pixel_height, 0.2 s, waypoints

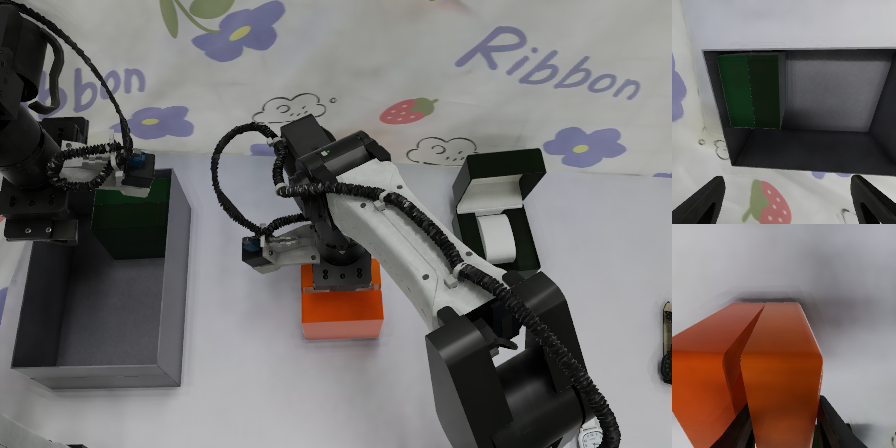R 6 727 292, 1 100 0, -4 0 100, 41. L -299 612 333, 0 100 9, 4 9 -100, 90. Camera 826, 0 90 44, 100 0 0

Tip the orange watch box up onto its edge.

R342271096498501499514 L073200212500500500501
